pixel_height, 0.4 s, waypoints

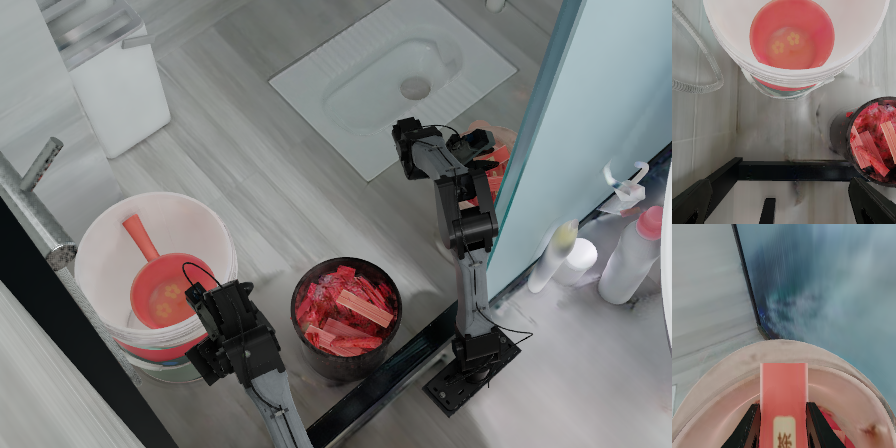R 330 1529 962, 94 22 25, 23 10 -97, 32. L -191 1367 493, -33 87 36, 75 0 67, 92. Camera 1874, 0 89 47, 100 0 0

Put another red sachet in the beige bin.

R494170298489504505490 L223341506
